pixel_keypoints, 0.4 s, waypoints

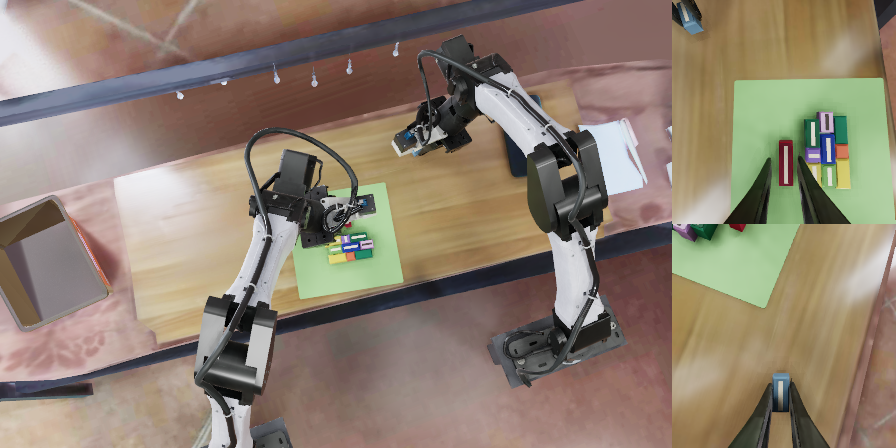R 160 -145 1340, -44 41 80, -50 -85 15, 15. L 5 -6 1303, 50 8 86, 15 97 -18, 24. Camera 1304, 0 -21 -98

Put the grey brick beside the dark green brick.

R613351462576406466571385465 L436495444479515452465469453
